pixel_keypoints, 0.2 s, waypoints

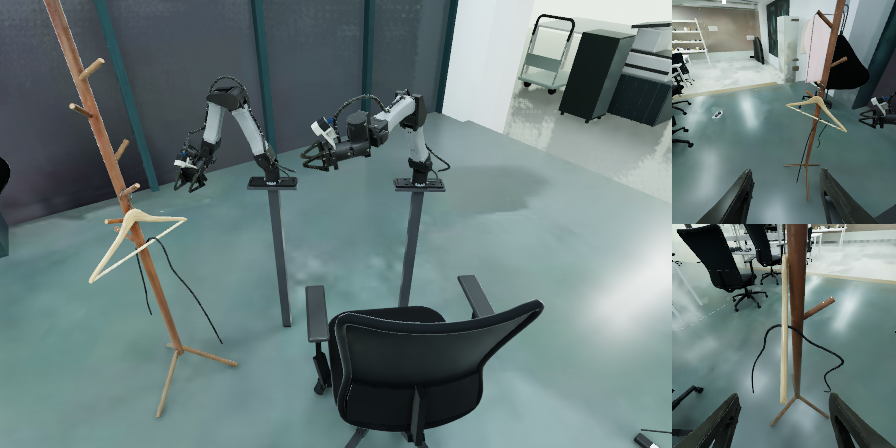R -616 -142 1685, -35 78 -52, -91 -15 38, 74. L -91 -192 1247, -97 25 -4, -18 -58 79, 55. Camera 1779, 0 -82 -58

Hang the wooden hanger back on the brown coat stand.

R364416499359450497339445499 L508390500468395503471414497
